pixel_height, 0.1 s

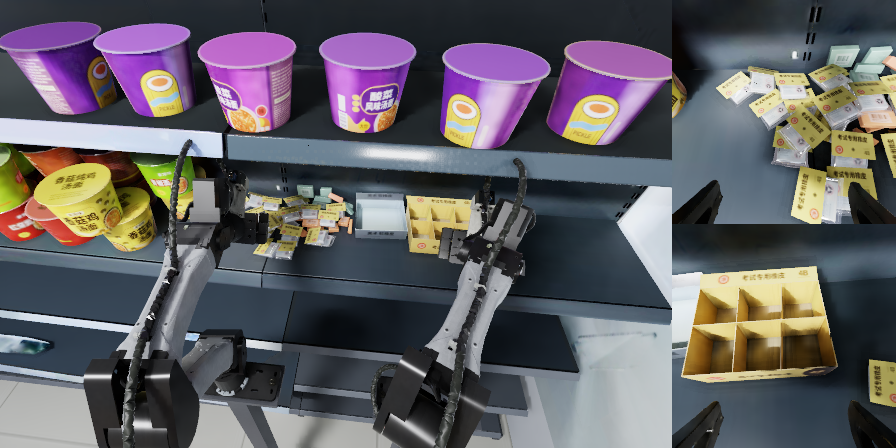R 281 565 514, 11 62 78, 99 2 -16, 90. L -203 562 575, 10 60 79, 99 1 -13, 90. Camera 657, 0 70 71, 100 0 0

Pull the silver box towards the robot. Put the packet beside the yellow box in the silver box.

R496254087489511502489 L275218101496492501488
